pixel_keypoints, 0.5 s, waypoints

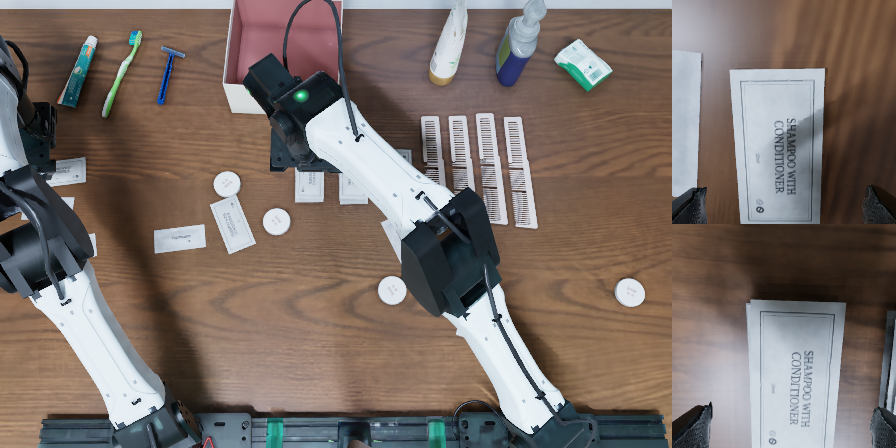R -45 -104 914, -3 13 99, 100 2 3, 64. L -475 -106 918, -18 35 92, -15 -93 33, 62. Camera 891, 1 -32 -95

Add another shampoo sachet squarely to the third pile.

R395462464373489464427462474 L186346500211368501210439499
